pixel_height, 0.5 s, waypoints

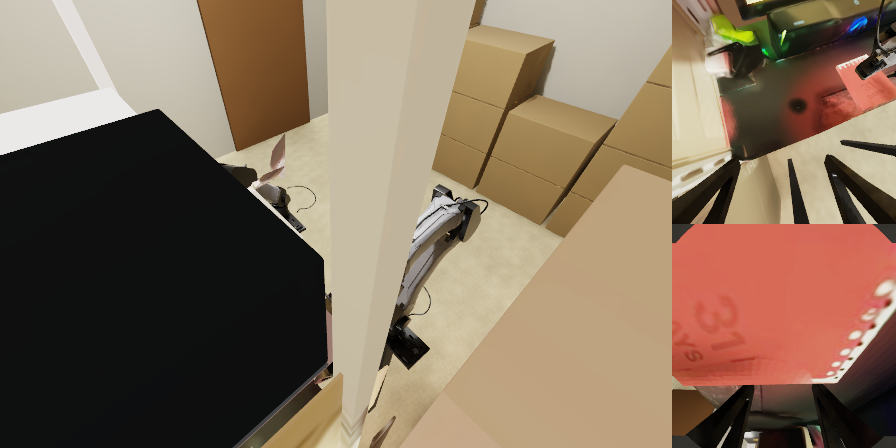R -349 786 434, -15 98 11, -66 -1 -75, 65. L -51 656 257, -56 80 -22, -37 0 93, 90. Camera 1162, 0 71 70, 100 0 0

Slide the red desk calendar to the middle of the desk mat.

R209299406497502499501 L312358505500500500499
